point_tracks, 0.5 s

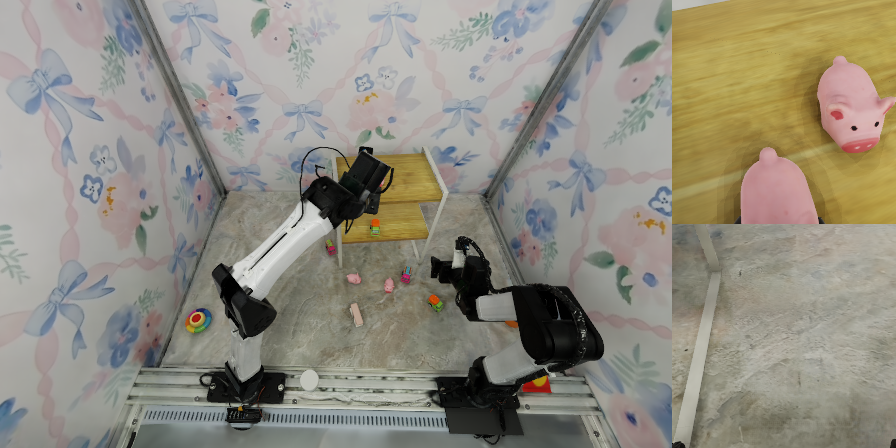R 373 121 939, -2 -41 91, 100 1 2, 93. L 67 -80 732, 19 -22 96, 97 17 -16, 27. Camera 869, -1 -63 -78
0: (462.2, 281.1, 0.829)
1: (430.3, 259.8, 0.938)
2: (463.4, 260.0, 0.940)
10: (355.9, 199.8, 0.618)
11: (370.6, 194.8, 0.729)
12: (352.8, 192.0, 0.736)

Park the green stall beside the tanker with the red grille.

0: (462.2, 281.1, 0.829)
1: (430.3, 259.9, 0.938)
2: (463.4, 260.0, 0.940)
10: (356.0, 199.2, 0.617)
11: (375.9, 195.0, 0.726)
12: (347.4, 190.6, 0.738)
